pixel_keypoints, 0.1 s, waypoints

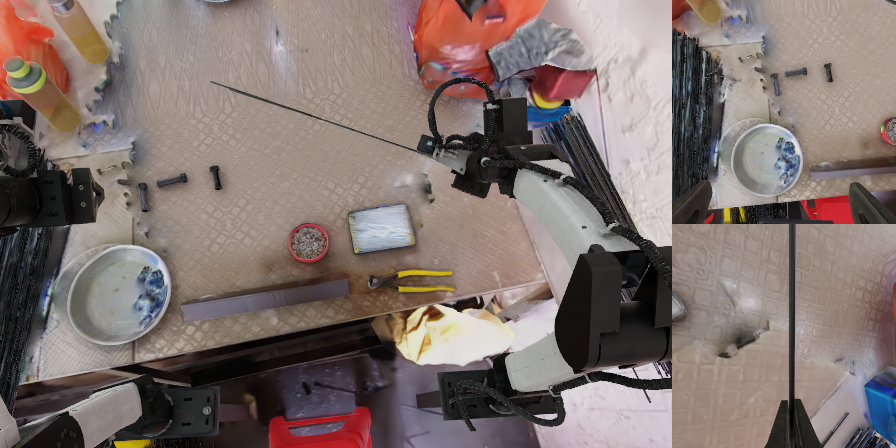R 237 -112 857, -15 -12 98, 34 -94 -7, 4. L -372 -38 603, -3 -12 99, 100 -5 3, 94. Camera 851, 0 -39 -92

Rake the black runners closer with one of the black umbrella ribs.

R716469431670484438675473444 L165467500
